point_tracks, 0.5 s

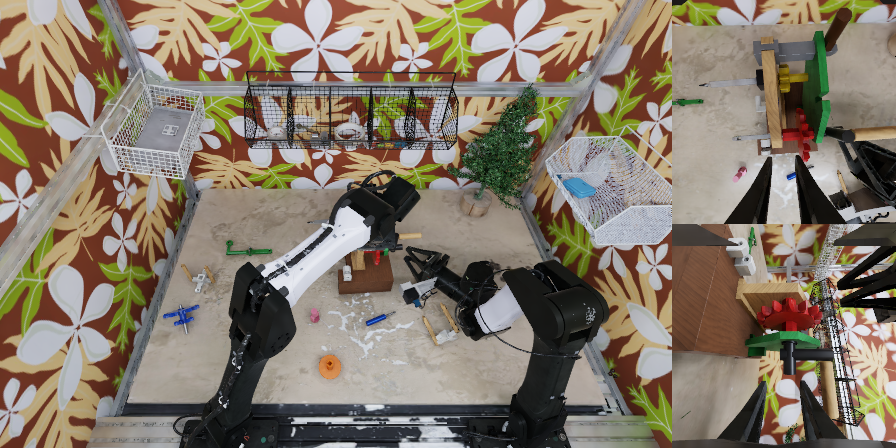R 192 81 903, -71 -52 47, 0 -67 -75, 35. L 74 34 834, -3 15 99, 100 3 2, 20. Camera 874, 0 -64 -77
0: (449.9, 283.3, 0.847)
1: (408.3, 261.5, 0.924)
2: (411.6, 248.7, 0.883)
10: (373.7, 231.5, 0.716)
11: (375.4, 238.2, 0.835)
12: (358.7, 237.8, 0.834)

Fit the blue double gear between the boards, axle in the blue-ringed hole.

0: (451.1, 283.1, 0.841)
1: (408.9, 260.8, 0.917)
2: (412.5, 248.1, 0.874)
10: (303.3, 226.5, 0.749)
11: (307.5, 237.0, 0.868)
12: (293.2, 229.6, 0.865)
